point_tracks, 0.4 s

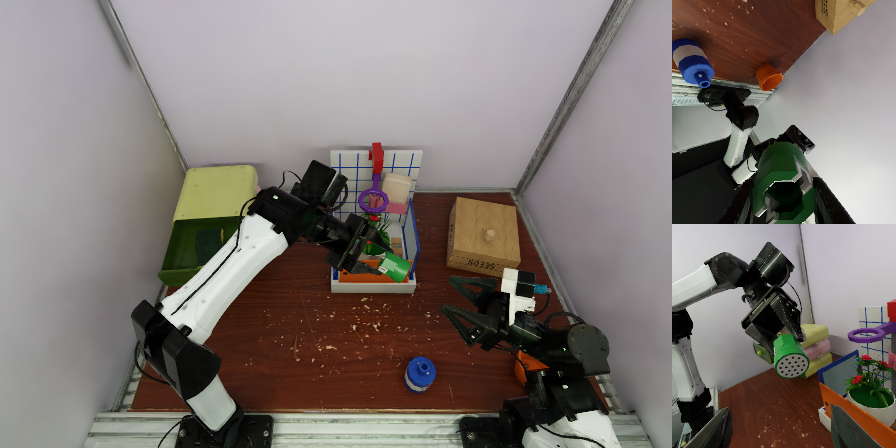R 208 127 614, -87 -46 18, 44 -55 71, 66. L 85 68 655, 82 45 36, 48 -88 1, 40. Camera 883, -1 -63 -78
0: (517.8, 329.9, 0.592)
1: (447.6, 312.9, 0.583)
2: (457.2, 279.1, 0.645)
10: (328.8, 231.9, 0.612)
11: (388.5, 246.0, 0.656)
12: (373.4, 273.8, 0.655)

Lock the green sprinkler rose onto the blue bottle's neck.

0: (514.0, 331.6, 0.594)
1: (445.3, 315.0, 0.580)
2: (453.8, 280.8, 0.643)
10: (338.4, 240.4, 0.598)
11: (400.0, 257.9, 0.631)
12: (387.9, 280.9, 0.630)
